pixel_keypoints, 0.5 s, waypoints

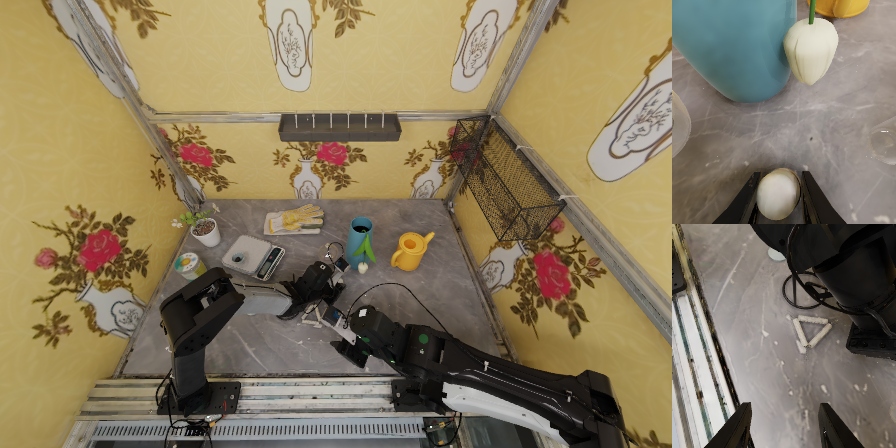R 9 285 621, -62 23 75, 44 -69 57, 46. L 13 205 835, 57 3 82, 66 58 -48, 27. Camera 800, -1 -64 -77

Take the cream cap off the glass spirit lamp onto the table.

R537673500499681504508648497 L482598500510600493497578506
